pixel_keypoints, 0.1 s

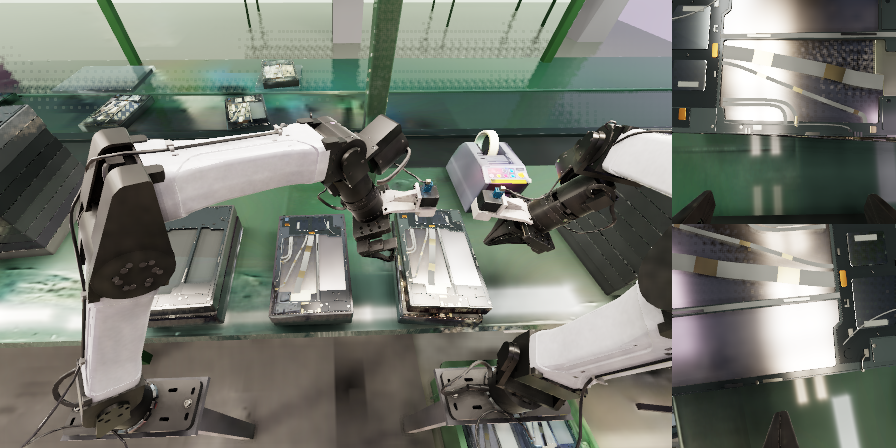R 311 34 552, -45 48 75, 14 -79 59, 0. L 100 25 542, 46 56 69, -3 79 -62, 94. Camera 557, 1 -64 -77

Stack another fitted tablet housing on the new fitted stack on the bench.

R717489515655538504653526505 L534471528559565520552493527
